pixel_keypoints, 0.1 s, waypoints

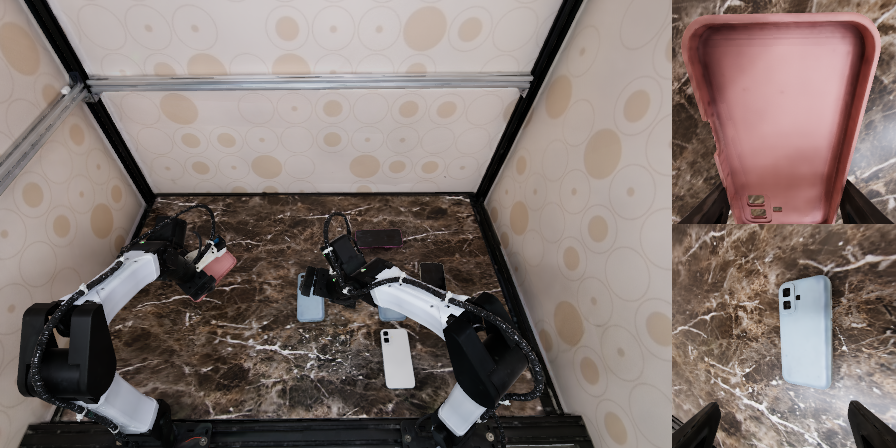R -39 166 879, -47 28 84, 86 33 38, 94. L -352 143 922, 8 33 94, 73 62 -28, 74. Camera 900, 1 -64 -77

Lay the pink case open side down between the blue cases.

R528583481469582426502613462 L354584462393590480377553462
